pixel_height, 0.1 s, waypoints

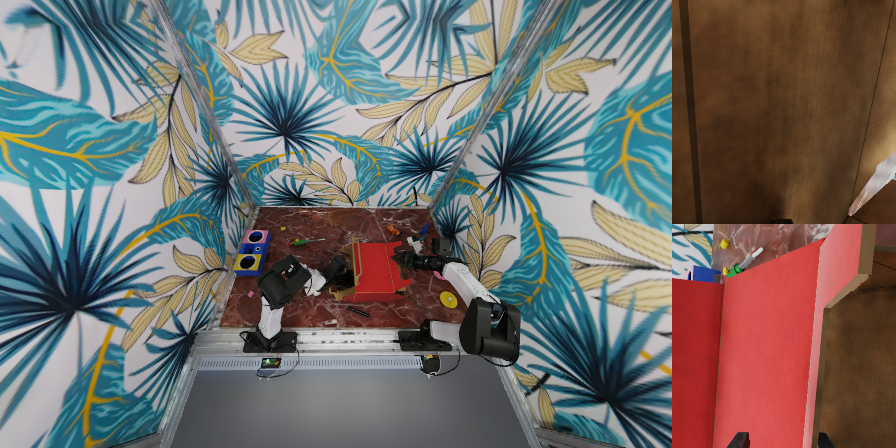R 270 734 395, -78 49 38, 56 83 8, 30. L 116 877 346, 78 61 11, 60 -79 9, 0. Camera 890, 1 78 63, 100 -2 0

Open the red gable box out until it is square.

R403260172494504497501 L355284002496496505500
